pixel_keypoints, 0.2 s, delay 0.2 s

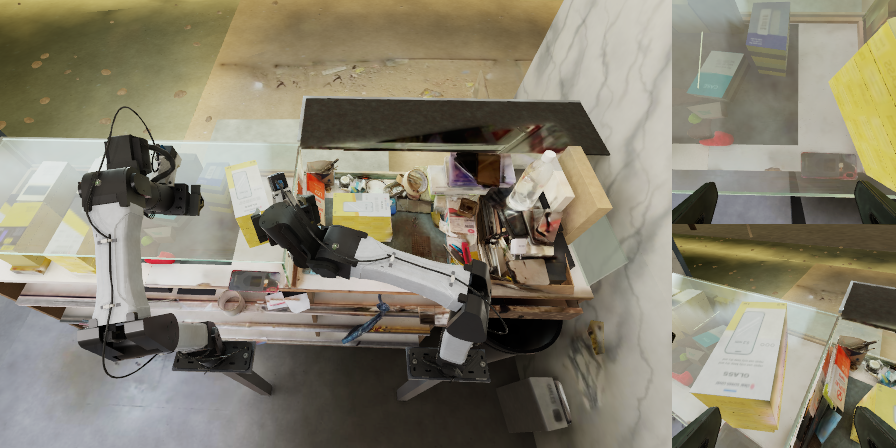R -126 -40 740, -40 -51 76, 91 -34 24, 91. L -364 -50 780, 1 4 100, 100 1 -1, 92. Camera 940, -1 -55 -84

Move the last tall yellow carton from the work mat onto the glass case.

R528487536474484519513443536 L336465457383457467333461455
